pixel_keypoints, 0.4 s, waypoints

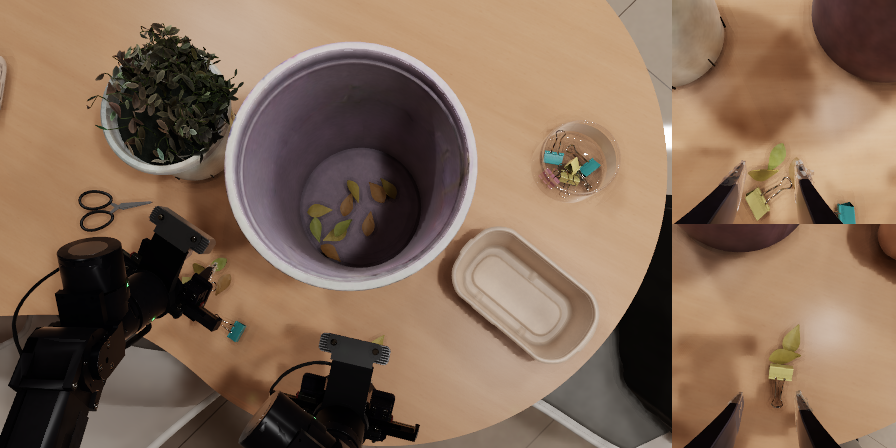R 19 199 764, 16 -26 95, 97 22 -10, 38. L -182 51 799, 38 -32 87, 82 55 -16, 35. Camera 857, -8 -14 -99

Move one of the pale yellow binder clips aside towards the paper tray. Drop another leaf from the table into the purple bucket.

R500804534496721532541743528 L313610534384573532355543531
